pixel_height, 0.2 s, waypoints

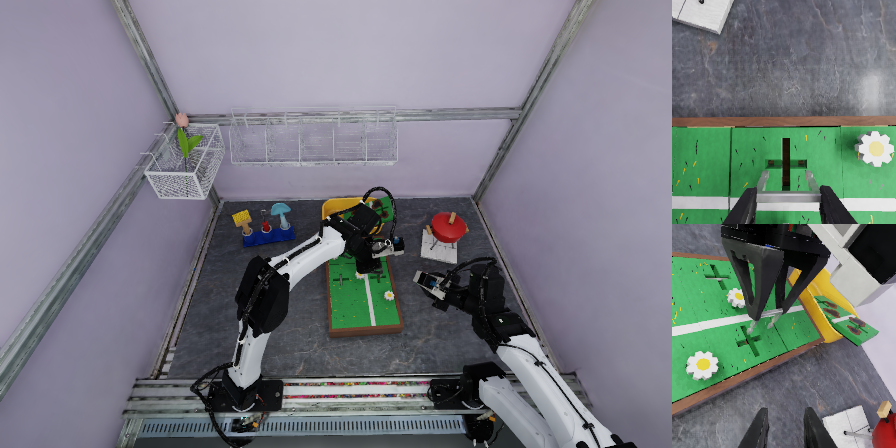R 234 700 377, -60 44 66, 43 -52 74, 20. L 126 742 446, 53 84 6, 6 4 -100, 38. Camera 877, -1 77 64, 100 1 0

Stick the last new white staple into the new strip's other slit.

R428278176480521504501 L379267121500499502495
